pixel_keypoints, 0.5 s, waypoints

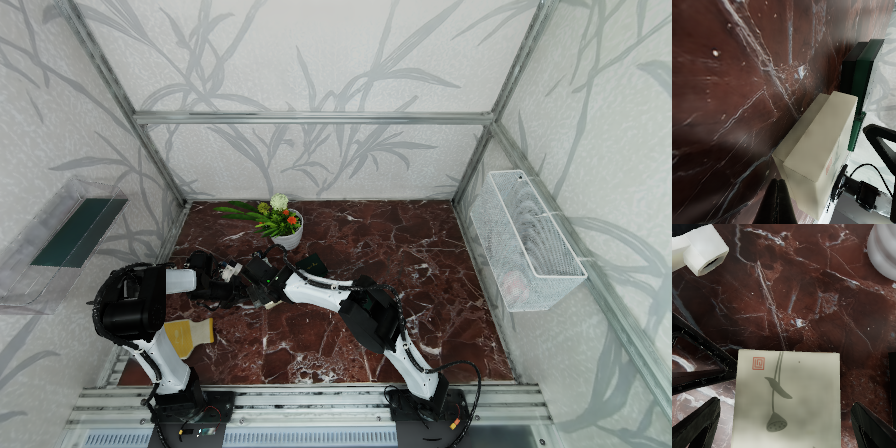R -206 199 928, -29 18 94, 84 -42 34, 95. L -271 231 955, 77 24 59, 59 -62 -52, 0. Camera 905, 0 -63 -77

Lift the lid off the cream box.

R439595507418608505454580507 L382598506420603505417607505
